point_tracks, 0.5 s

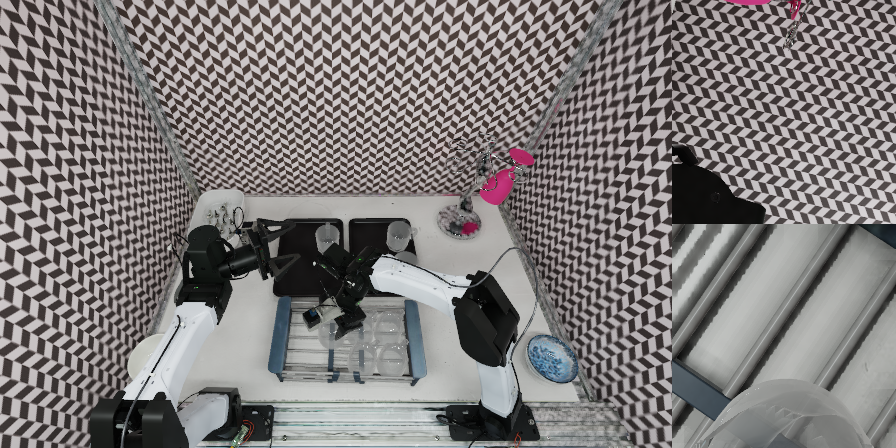R -12 258 817, -39 76 52, -54 -65 53, 66. L -100 41 722, 88 -32 35, -5 -80 -60, 91. Camera 887, 0 -63 -78
0: (350.7, 294.9, 0.754)
1: (340.6, 339.4, 0.794)
2: (322.5, 311.7, 0.840)
10: (239.2, 261.2, 0.681)
11: (288.4, 222.6, 0.689)
12: (294.9, 260.1, 0.756)

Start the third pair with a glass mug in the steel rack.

0: (357.3, 294.2, 0.757)
1: (341.8, 331.2, 0.809)
2: (332.3, 316.9, 0.832)
10: (239.1, 261.1, 0.681)
11: (288.3, 222.4, 0.689)
12: (294.9, 260.1, 0.756)
